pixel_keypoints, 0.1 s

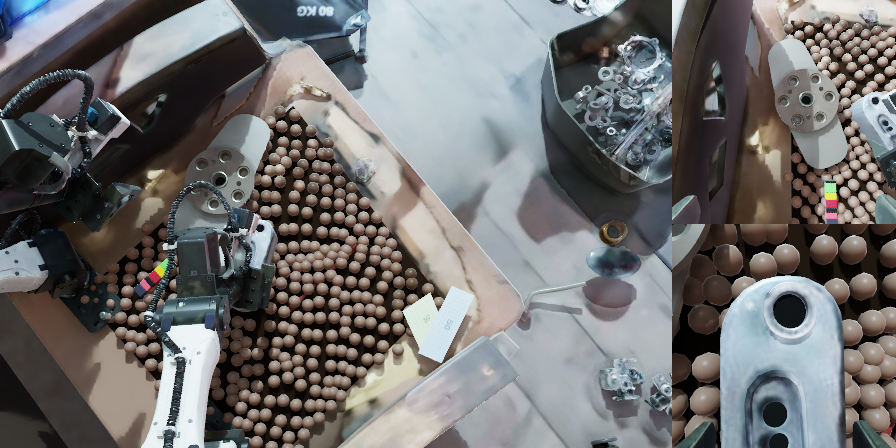R -139 69 1078, 25 -22 94, 95 23 -19, 72. L -299 -74 882, 41 -21 89, 69 71 -15, 93. Camera 1123, 0 -21 -98

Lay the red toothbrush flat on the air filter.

R382595497389550498445571493 L201436500303463500246370500
